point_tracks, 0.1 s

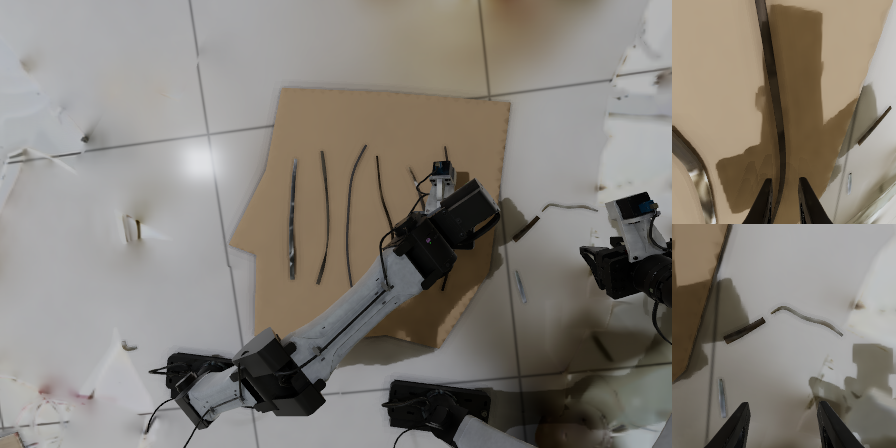R 439 40 609, -4 -30 95, 95 -30 -5, 49. L 221 6 700, 48 -4 87, 88 1 -48, 21. Camera 746, -5 7 -100
0: (666.7, 280.5, 0.495)
1: (580.8, 254.2, 0.611)
2: (622.3, 241.6, 0.607)
10: (437.2, 230.6, 0.595)
11: (463.9, 227.2, 0.690)
12: (441.7, 226.9, 0.710)

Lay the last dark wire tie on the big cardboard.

0: (666.7, 280.5, 0.495)
1: (580.8, 254.2, 0.611)
2: (622.2, 241.6, 0.607)
10: (422.5, 237.5, 0.555)
11: (452.0, 231.1, 0.651)
12: (425.5, 230.4, 0.672)
